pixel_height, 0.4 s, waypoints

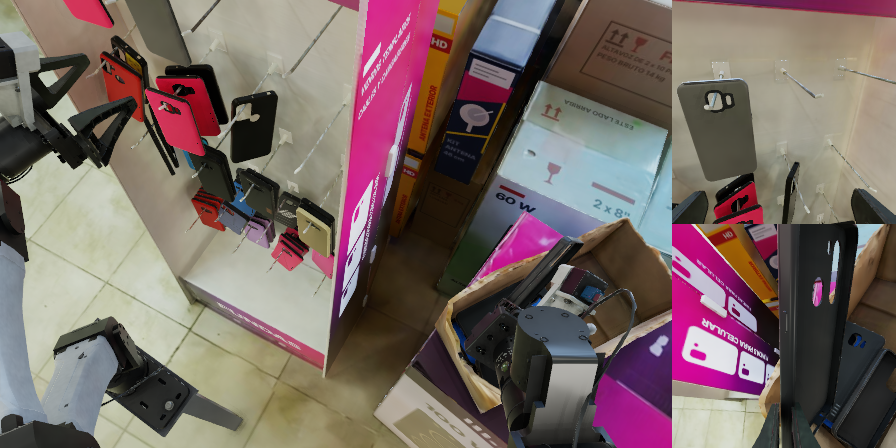R 210 600 174, 14 63 76, 84 33 -43, 9. L -271 453 399, 69 1 72, 72 0 -69, 91. Camera 809, 0 90 44, 100 0 0

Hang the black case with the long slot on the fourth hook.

R498311237519485492496 L139118353499520499501
